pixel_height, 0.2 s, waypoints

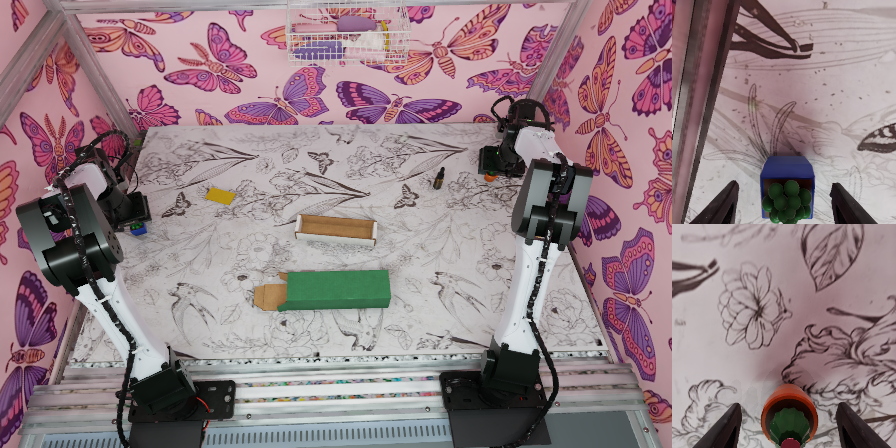R 420 845 717, 5 93 37, 99 0 -14, 62. L -496 846 550, -7 98 19, 94 0 35, 62. Camera 877, 0 84 54, 100 0 0

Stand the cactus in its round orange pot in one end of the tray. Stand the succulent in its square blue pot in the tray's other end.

R493173028499500500501 L136225029498499500501
